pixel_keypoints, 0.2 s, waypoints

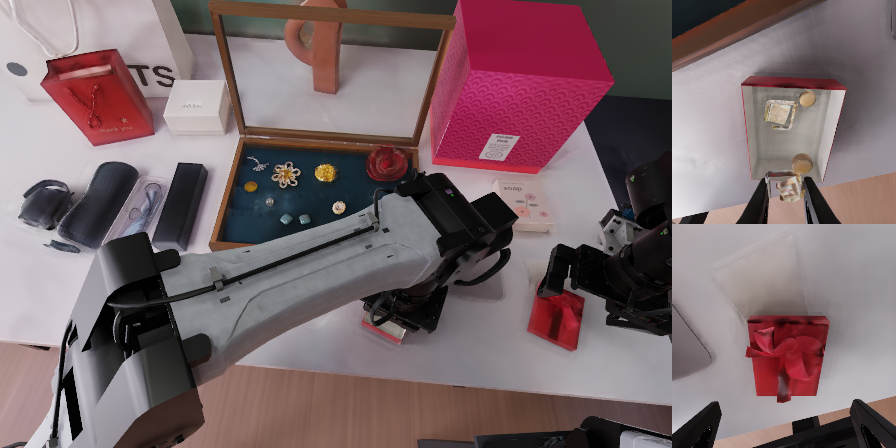R 345 114 504, -3 52 85, 90 39 -20, 94. L 77 127 507, -6 52 85, 90 39 -18, 26. Camera 553, 3 -51 -86

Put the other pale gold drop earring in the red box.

R809567495701589500786646497 L577579465572638473545618475
